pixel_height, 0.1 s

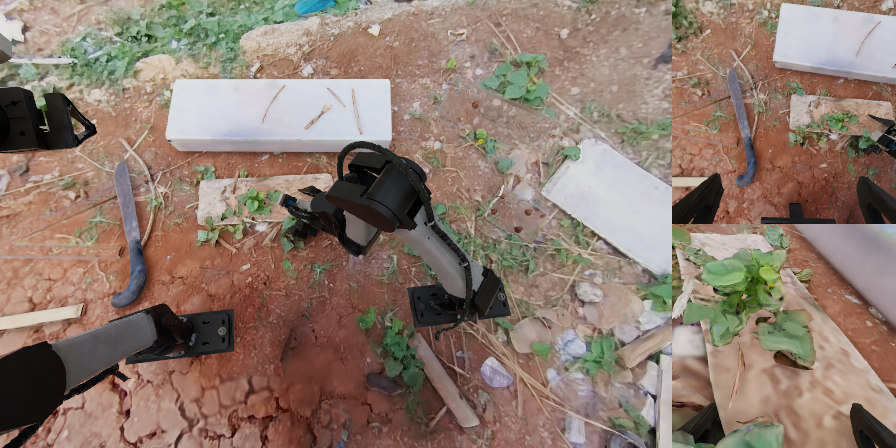R -92 770 297, -71 52 48, 41 -24 88, 93. L -377 358 245, -5 88 48, 99 -1 13, 93. Camera 796, 3 95 31, 100 -3 0

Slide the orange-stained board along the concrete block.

R296196022502512499500
